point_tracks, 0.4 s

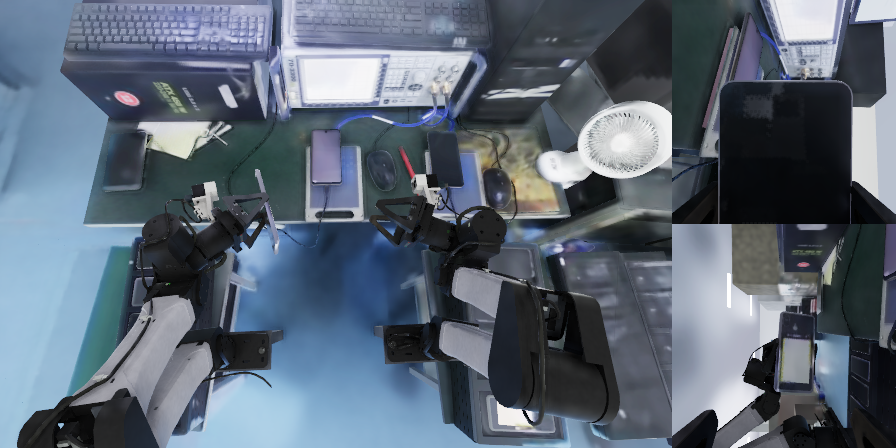R 86 -22 594, -93 -35 8, -2 29 96, 91. L -151 -32 615, 70 -57 43, 21 -41 -89, 80. Camera 997, 2 -30 -95
0: (438.2, 234.2, 0.584)
1: (384.5, 203.0, 0.541)
2: (375.5, 221.2, 0.647)
10: (210.2, 243.3, 0.564)
11: (261.6, 196.2, 0.571)
12: (262.2, 218.7, 0.660)

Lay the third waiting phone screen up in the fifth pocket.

0: (437.9, 236.7, 0.586)
1: (383.8, 206.9, 0.543)
2: (374.7, 226.3, 0.649)
10: (188.8, 263.5, 0.578)
11: (238.4, 217.5, 0.618)
12: (238.0, 241.1, 0.685)
